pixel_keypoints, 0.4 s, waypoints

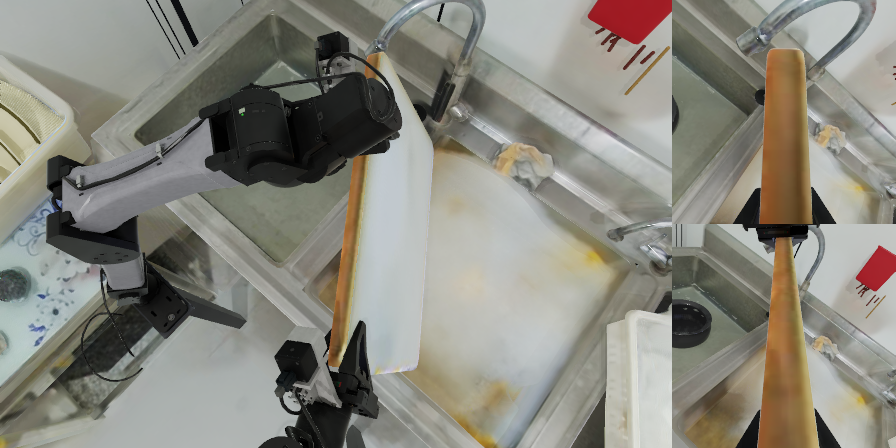R 18 135 498, 29 -79 54, 88 0 -47, 25. L 51 -155 565, 44 -44 78, 87 -1 -49, 25. Camera 901, 0 -32 -95

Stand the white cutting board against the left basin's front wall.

R400734448410584453426582488 L409313467449281499435285471
